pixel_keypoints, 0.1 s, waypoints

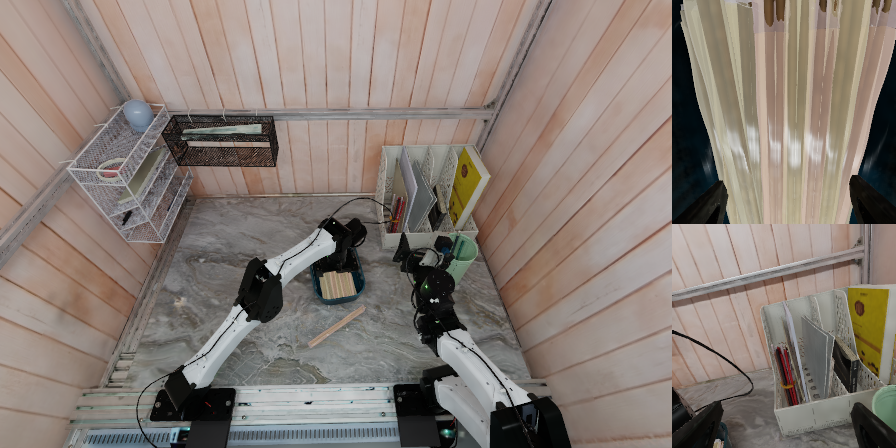R 224 42 775, 6 -80 60, 98 18 13, 91. L -2 160 976, -3 55 84, 98 -14 13, 86. Camera 885, 0 -63 -77

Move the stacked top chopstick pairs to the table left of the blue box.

R589585500 L501547496517567497482575496
